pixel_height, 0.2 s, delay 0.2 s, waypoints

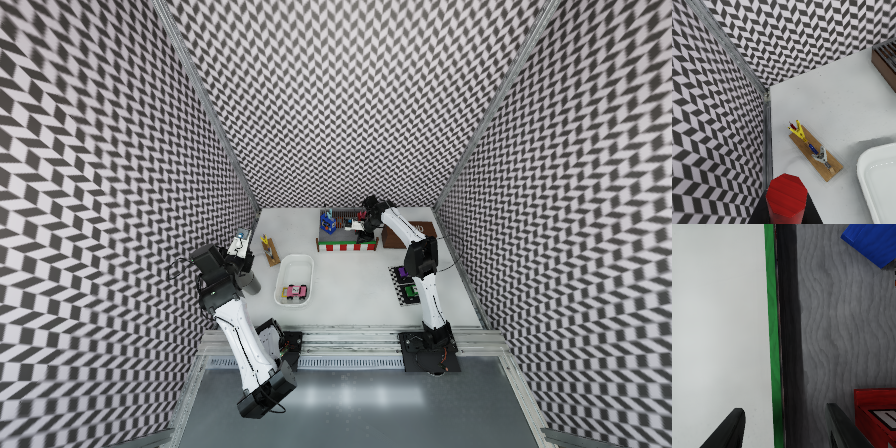R 103 778 548, -46 89 1, 1 0 100, 48. L -331 569 362, -8 44 89, 92 38 -10, 14. Camera 896, -1 77 63, 100 1 0

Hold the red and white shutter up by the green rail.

R358238120500500501499 L245247327500500500486
